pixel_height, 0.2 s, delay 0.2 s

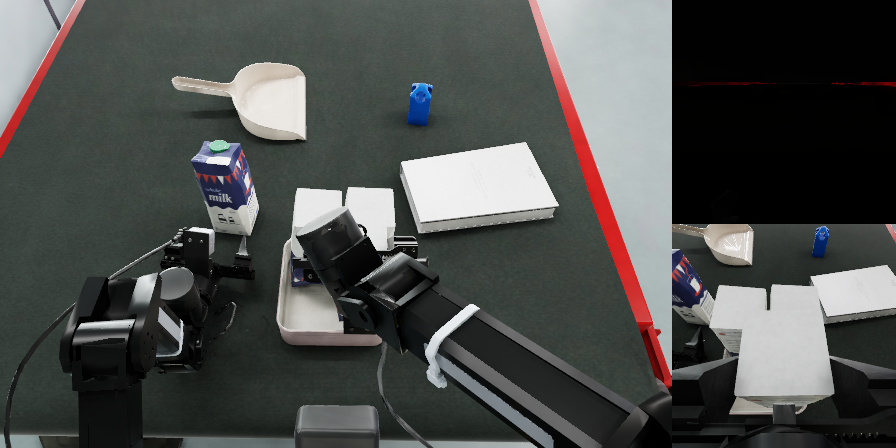R 16 622 429, 2 64 76, 100 0 -3, 68. L -236 814 583, 17 11 98, -98 0 18, 85. Camera 853, -2 80 60, 100 3 0

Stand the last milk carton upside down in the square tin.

R359249223500500500494 L223235036499501501501
